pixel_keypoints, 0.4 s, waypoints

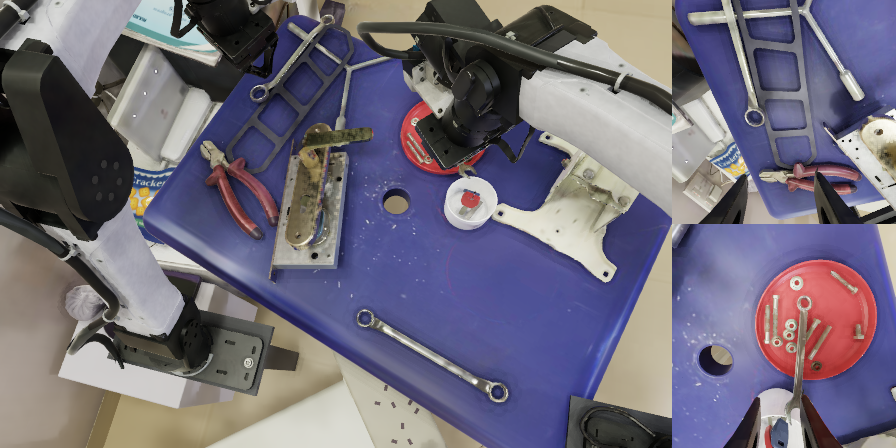R 149 -102 629, -1 13 99, 84 -53 8, 27. L -112 -221 635, 18 25 95, 67 67 -31, 45. Camera 663, -10 -31 -95

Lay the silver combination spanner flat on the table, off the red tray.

R650348511603400511636373510 L382180602428288585395253583
